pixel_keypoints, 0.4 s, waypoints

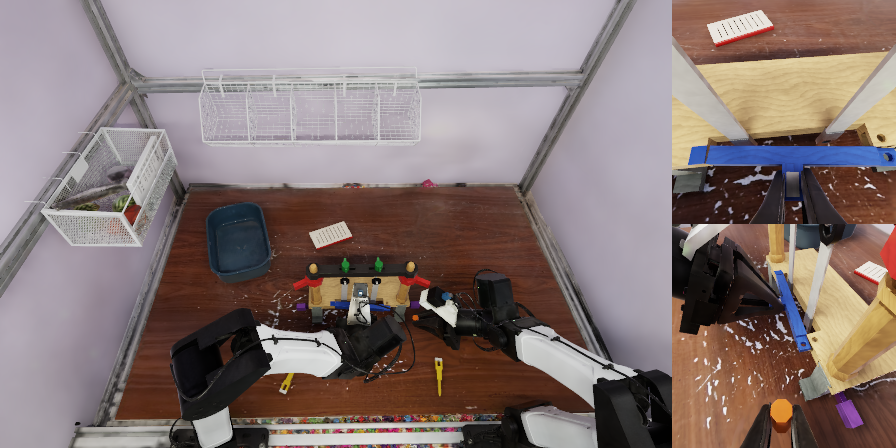R 191 222 843, -82 11 56, 31 -74 60, 12. L 56 217 880, 7 -25 96, 100 5 -6, 13. Camera 886, 0 -63 -78

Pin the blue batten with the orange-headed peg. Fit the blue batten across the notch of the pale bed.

R636647500581649504584637496 L520679501526637501517636500
